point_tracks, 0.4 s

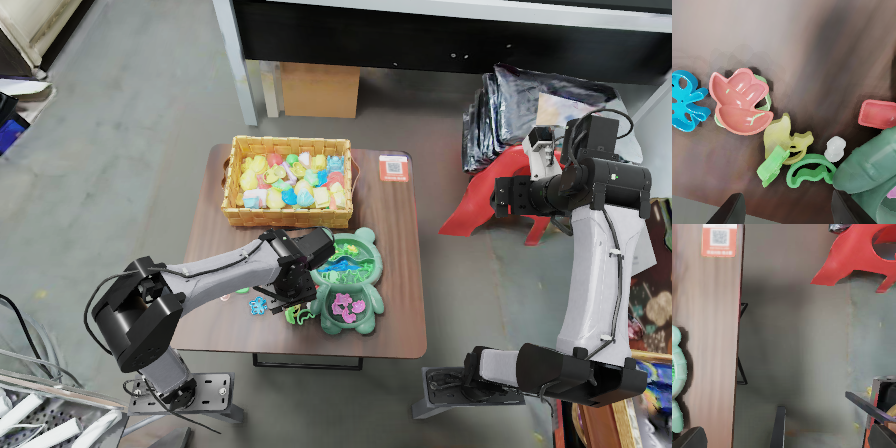R 339 -45 748, -3 1 100, 100 1 3, 92. L -98 172 900, -2 50 86, 93 -30 20, 50. Camera 933, 2 -50 -87
0: (556.5, 193.9, 0.628)
1: (489.3, 199.4, 0.746)
2: (548.6, 199.8, 0.749)
10: (287.7, 280.7, 0.796)
11: (306.9, 295.9, 0.907)
12: (276.9, 306.6, 0.893)

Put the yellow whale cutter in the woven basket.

0: (556.5, 193.9, 0.627)
1: (489.2, 199.4, 0.746)
2: (548.7, 199.8, 0.749)
10: (287.4, 286.1, 0.829)
11: (305.4, 298.7, 0.942)
12: (277.8, 311.8, 0.924)
